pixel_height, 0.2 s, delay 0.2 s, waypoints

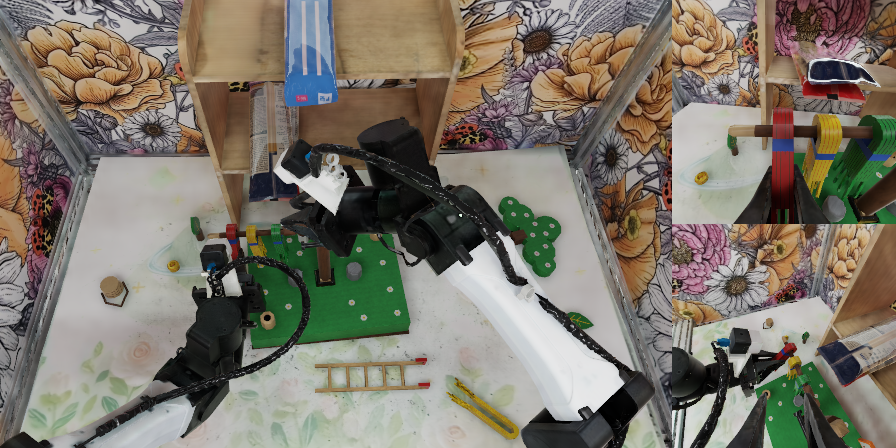R -52 571 372, -82 50 28, 32 0 95, 30. L -160 735 391, -3 16 99, 100 -8 4, 14. Camera 926, 1 85 53, 100 -1 0

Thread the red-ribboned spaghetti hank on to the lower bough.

R294214354500500499499 L240258191500500501496
